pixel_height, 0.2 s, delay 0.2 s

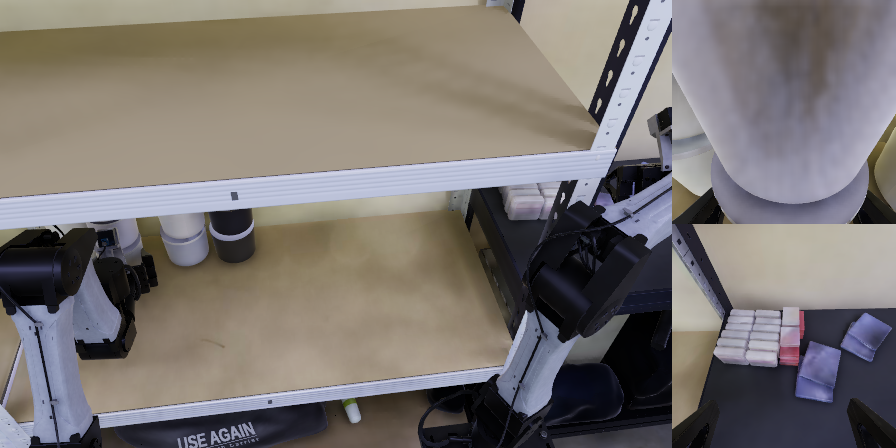R 489 581 691, -11 54 83, 99 1 13, 95. L -433 830 742, -29 21 93, 96 5 29, 87. Camera 880, 0 70 71, 100 0 0

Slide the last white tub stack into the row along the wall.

R637179299500500500500 L131246053504520496489
